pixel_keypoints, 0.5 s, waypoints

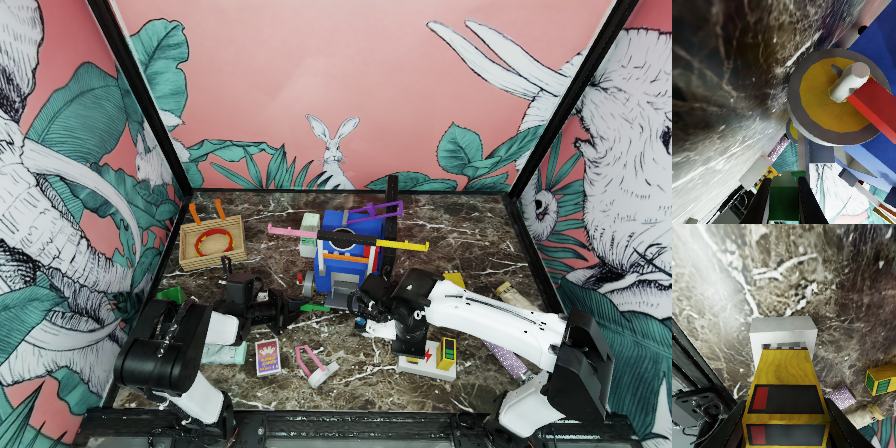R 166 262 773, 18 56 81, 20 -83 53, 51. L -86 215 901, 83 -1 56, 10 -98 -16, 18. Camera 888, 1 -63 -77

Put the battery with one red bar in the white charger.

R571649509571695512573655504 L424633500468616501467629499
